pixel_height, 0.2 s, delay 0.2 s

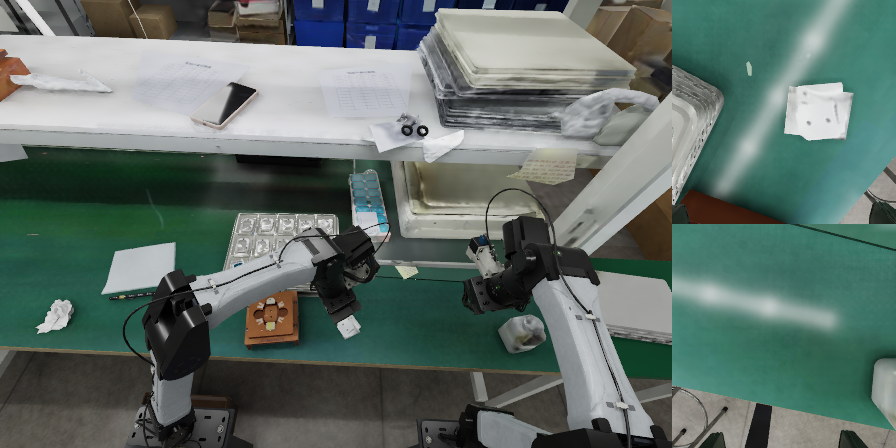R 321 637 298, -5 97 22, 98 1 18, 56. L 18 710 328, 14 99 9, 49 1 -87, 87. Camera 1466, 2 79 62, 100 -2 0

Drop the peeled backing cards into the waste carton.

R479300829500500500501 L348303761504505497501
